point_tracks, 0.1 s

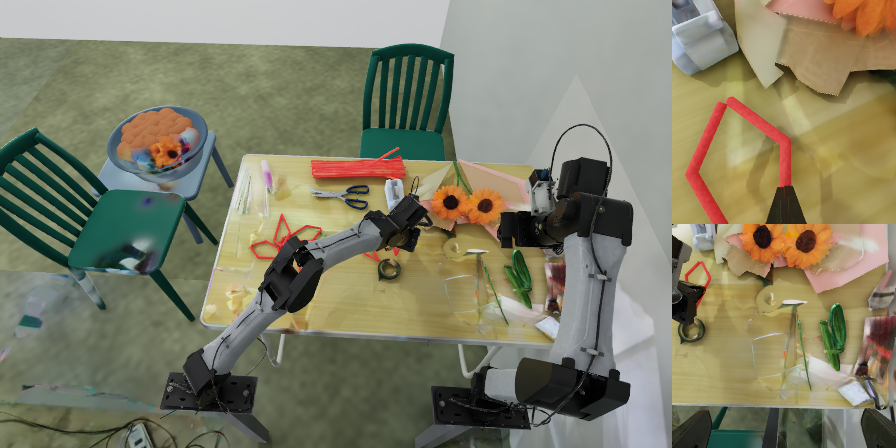R 382 22 797, 2 13 99, 100 3 -2, 92. L 195 34 1121, 33 5 94, 88 33 -33, 2. Camera 985, -1 -57 -82
0: (555.6, 227.5, 0.678)
1: (496.1, 233.8, 0.798)
2: (551.9, 235.4, 0.795)
10: (396.3, 234.5, 1.008)
11: (407.8, 237.1, 1.117)
12: (400.6, 234.5, 1.124)

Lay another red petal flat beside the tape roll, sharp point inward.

0: (555.6, 227.4, 0.678)
1: (496.1, 233.8, 0.798)
2: (551.9, 235.4, 0.795)
10: (394.9, 233.6, 1.021)
11: (407.4, 237.2, 1.128)
12: (401.0, 234.6, 1.136)
